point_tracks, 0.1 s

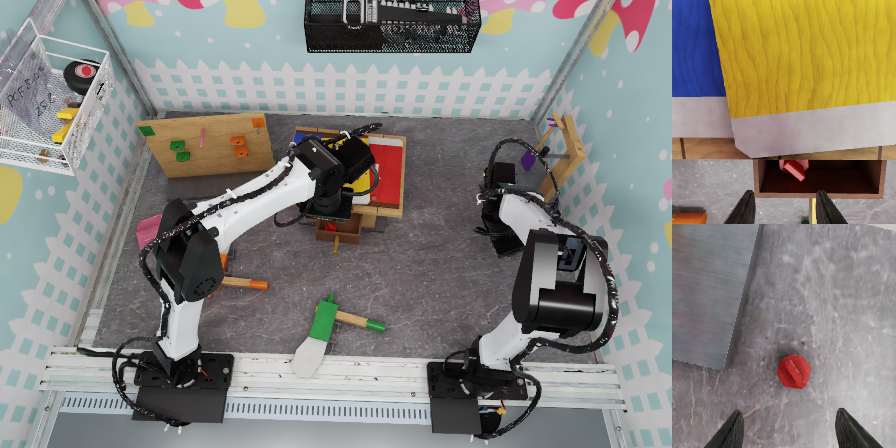R 401 42 955, 45 36 82, 21 85 -49, 55. L -18 -25 899, 1 25 97, 99 12 -4, 36. Camera 922, 0 -48 -87
0: (501.7, 223.6, 0.857)
1: (501.6, 228.3, 0.973)
2: (514.9, 256.5, 0.936)
10: (326.1, 195.2, 0.783)
11: (340.5, 214.0, 0.898)
12: (315.2, 210.9, 0.900)

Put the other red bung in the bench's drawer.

0: (505.3, 225.7, 0.856)
1: (502.5, 229.7, 0.974)
2: (516.2, 258.1, 0.938)
10: (325.7, 193.6, 0.769)
11: (341.6, 211.7, 0.884)
12: (316.1, 209.1, 0.887)
